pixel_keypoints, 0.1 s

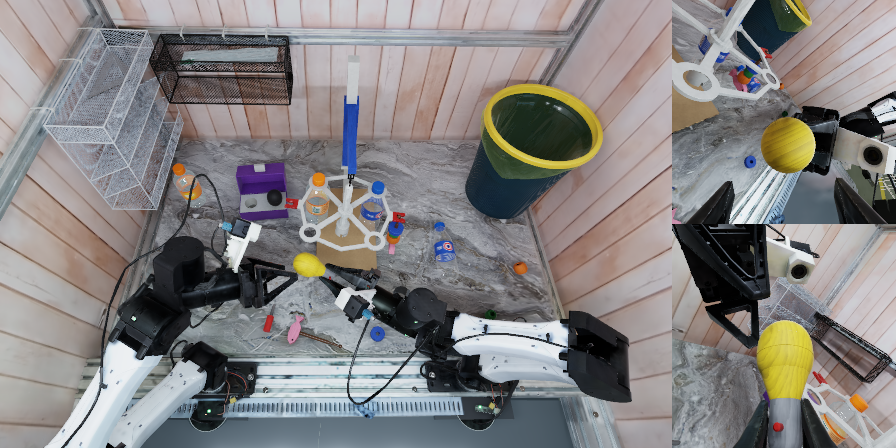R -14 97 718, -87 -49 11, 47 -87 -13, 20. L -97 93 684, 89 -12 43, 44 12 -89, 66. Camera 947, 1 -50 -86

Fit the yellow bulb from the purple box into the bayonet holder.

R558628520502597536509575546 L385606517458599520441572519
